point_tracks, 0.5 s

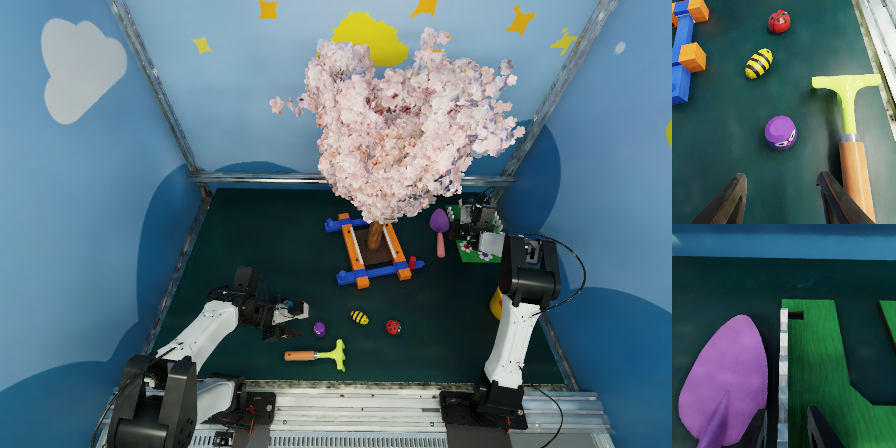R 435 6 1096, -1 -19 98, 100 0 1, 28. L -99 267 807, 77 35 53, 4 81 -59, 48. Camera 870, 1 -64 -77
0: (470.9, 233.0, 0.978)
1: (449.4, 225.7, 1.095)
2: (462.7, 225.8, 1.096)
10: (258.4, 315.1, 0.743)
11: (298.6, 336.8, 0.787)
12: (299.5, 311.4, 0.827)

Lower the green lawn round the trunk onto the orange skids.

0: (470.1, 232.4, 0.980)
1: (448.9, 224.9, 1.097)
2: (461.8, 225.0, 1.098)
10: (246.4, 333.1, 0.733)
11: (288.8, 356.7, 0.763)
12: (291.4, 329.9, 0.808)
